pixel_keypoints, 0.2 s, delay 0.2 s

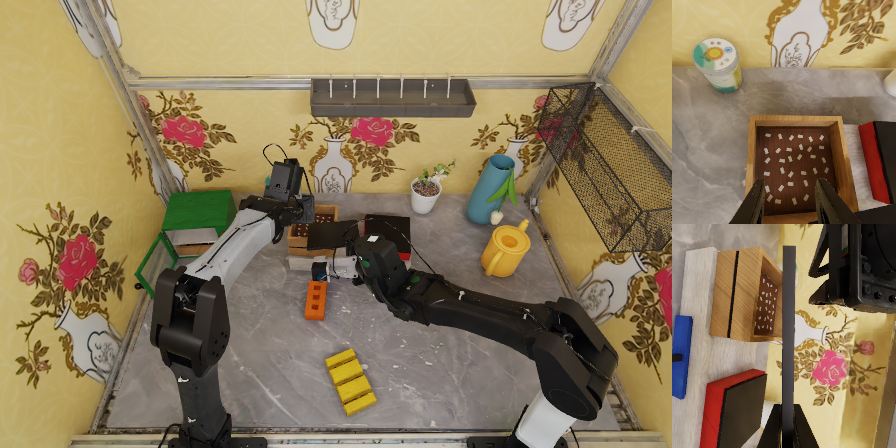R 34 43 850, -34 -40 85, -9 -89 -45, 6. L -87 -40 939, 16 -8 98, 99 -1 -16, 34. Camera 894, 0 -65 -76

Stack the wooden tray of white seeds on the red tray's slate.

R547577423520560438519547446 L443515495463504499444503493
